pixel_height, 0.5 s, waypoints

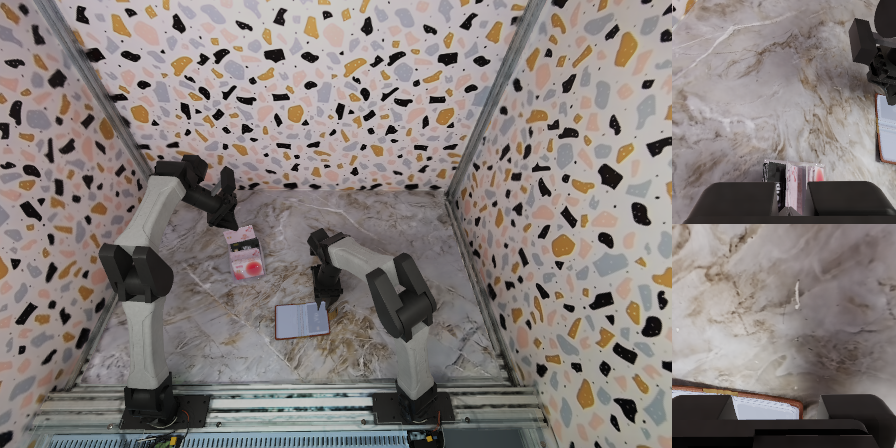R -21 848 382, -21 98 -5, 97 22 12, 21. L -288 707 565, 66 74 11, 30 -14 -94, 0. Camera 870, 2 77 64, 100 -2 0

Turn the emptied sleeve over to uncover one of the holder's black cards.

R320307019500498505501 L236237134489502501500
